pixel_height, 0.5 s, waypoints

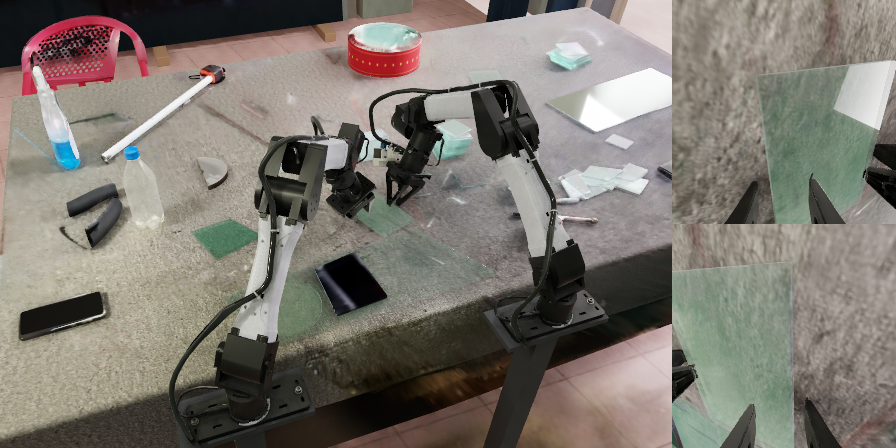R 143 871 1113, -36 91 -23, 72 42 55, 30. L 59 871 1063, 30 91 30, 72 -42 55, 31. Camera 891, 0 65 76, 100 0 0

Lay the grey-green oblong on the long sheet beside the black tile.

R390203019499497501499 L367214019502503500499
